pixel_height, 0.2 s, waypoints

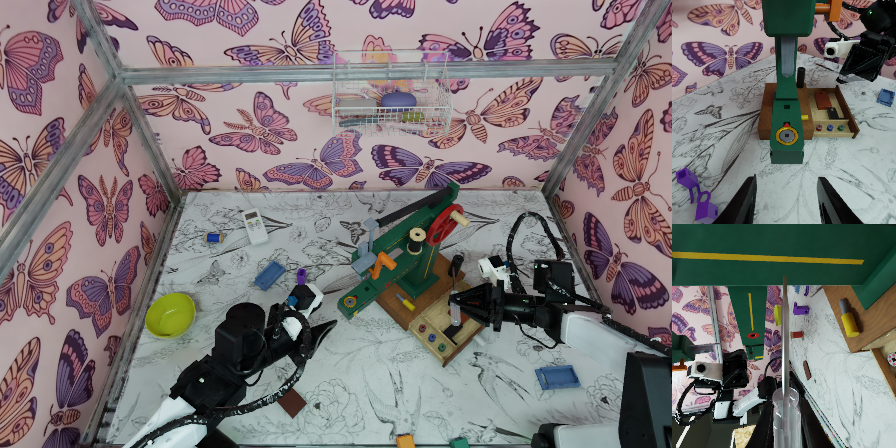R 234 720 386, -94 22 26, 22 97 -3, 17. L -34 668 331, 73 32 61, 64 0 -77, 44. Camera 880, -1 77 64, 100 2 0

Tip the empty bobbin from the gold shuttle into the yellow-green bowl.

R452302161528496493485 L323316212500500500499
